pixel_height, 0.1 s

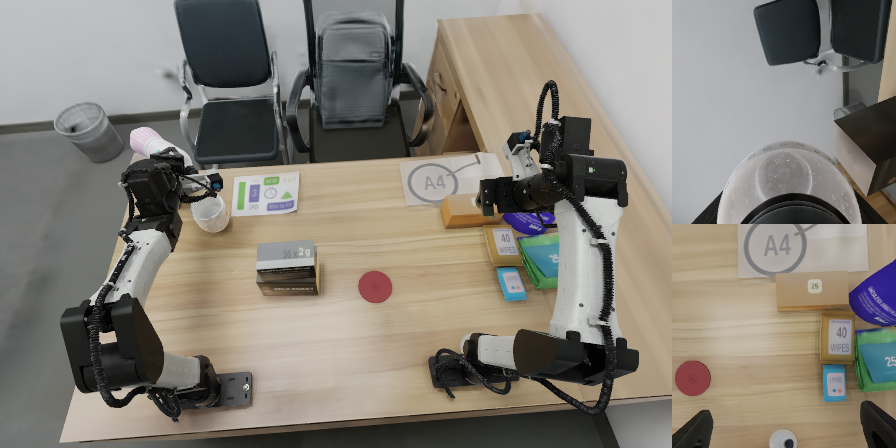R 327 602 410, -5 88 46, 100 2 7, 94. L -400 647 557, -21 28 93, -19 93 -32, 67. Camera 919, -2 86 51, 100 2 0

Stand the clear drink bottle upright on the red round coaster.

R503200317 L177162267503507501460
